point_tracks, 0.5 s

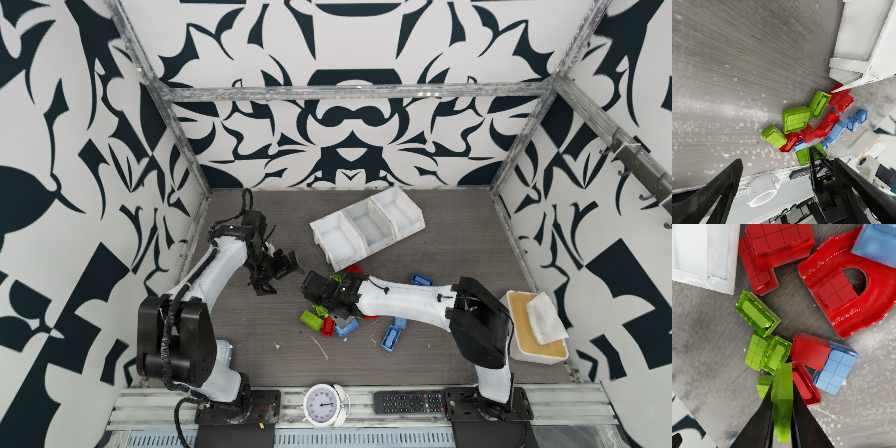R -3 228 841, -9 27 96, 66 74 -15, 12. L -134 156 829, 43 51 74, 81 -58 -7, 92. Camera 884, -1 -61 -79
0: (339.6, 305.1, 0.726)
1: (331.3, 301.4, 0.843)
2: (338.9, 310.4, 0.839)
10: (260.3, 262.6, 0.740)
11: (303.7, 269.1, 0.826)
12: (270.9, 292.5, 0.833)

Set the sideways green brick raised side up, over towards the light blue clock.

0: (336.7, 318.8, 0.697)
1: (321.3, 298.6, 0.808)
2: (326.4, 303.3, 0.814)
10: (263.1, 265.3, 0.738)
11: (311.3, 275.3, 0.799)
12: (281.4, 306.5, 0.793)
